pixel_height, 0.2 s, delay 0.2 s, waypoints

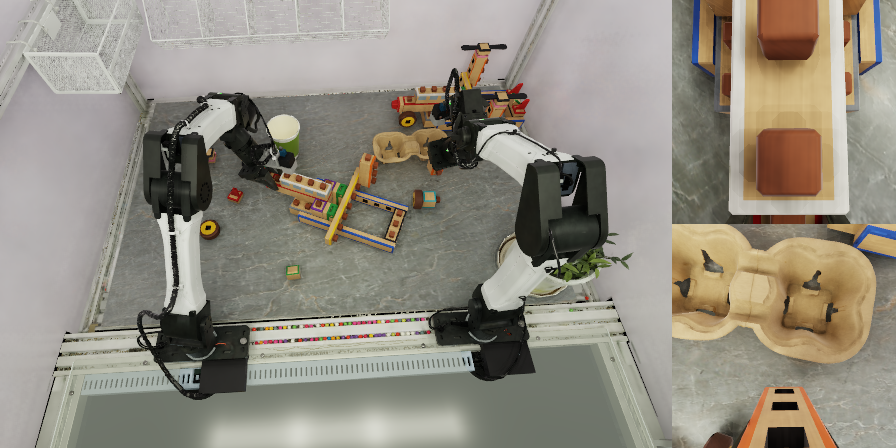R 244 745 581, -10 88 46, 97 -3 26, 31. L -170 792 547, 47 86 -20, -37 -1 -93, 31. Camera 844, -2 88 47, 100 2 0

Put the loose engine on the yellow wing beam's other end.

R421165109502479502469 L277181052500500500469
